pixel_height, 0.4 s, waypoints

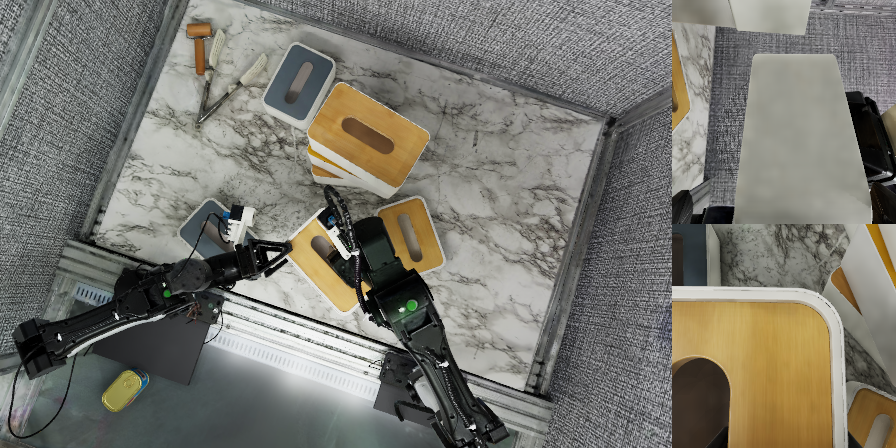R 17 918 64, -38 83 40, 73 1 68, 50. L -91 946 46, 96 2 27, 1 -100 6, 93. Camera 1199, 0 99 10, 100 0 0

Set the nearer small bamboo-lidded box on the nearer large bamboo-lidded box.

R344241281500500500482 L287251262502500498459
